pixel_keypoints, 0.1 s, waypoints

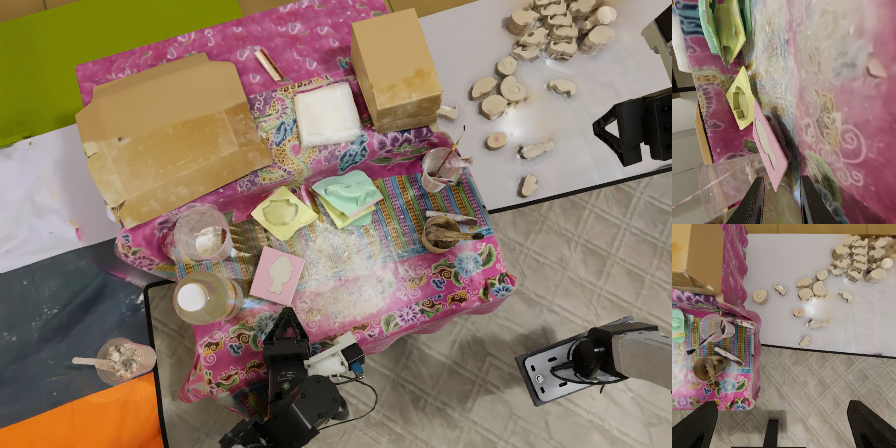R 356 -127 583, -16 -21 97, 95 -31 8, 92. L -76 153 793, -6 -73 68, 4 68 74, 27. Camera 843, 0 -25 -97

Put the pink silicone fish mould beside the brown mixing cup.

L452749501453654500450630500
